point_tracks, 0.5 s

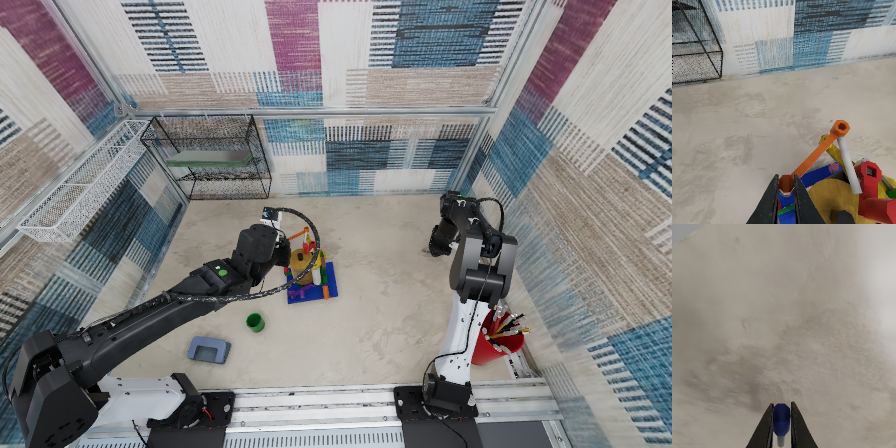R 348 101 887, 3 62 78, -40 72 -56, 11. L -149 42 701, 17 -34 93, 98 13 -13, 10. Camera 794, -1 -62 -78
0: (445.9, 232.4, 0.793)
1: (436.2, 249.5, 0.895)
2: (434.6, 256.4, 0.878)
10: (263.2, 259.3, 0.590)
11: (287.4, 239.9, 0.699)
12: (276.9, 238.4, 0.703)

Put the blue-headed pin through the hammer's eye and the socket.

0: (438.4, 229.3, 0.736)
1: (421.2, 240.6, 0.849)
2: (421.6, 246.2, 0.840)
10: (263.3, 259.4, 0.590)
11: (285.6, 239.7, 0.700)
12: (278.7, 238.7, 0.702)
